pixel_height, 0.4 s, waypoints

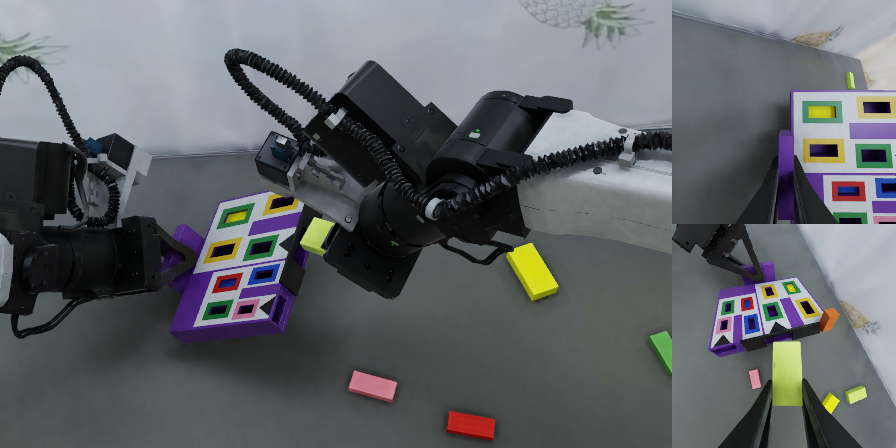R 14 653 444, -32 88 36, 45 -20 87, 28. L -154 751 492, 62 66 43, 78 -58 -23, 12. Camera 808, 0 81 58, 100 0 0

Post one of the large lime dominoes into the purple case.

R355237163502503498472 L179259057500500500488
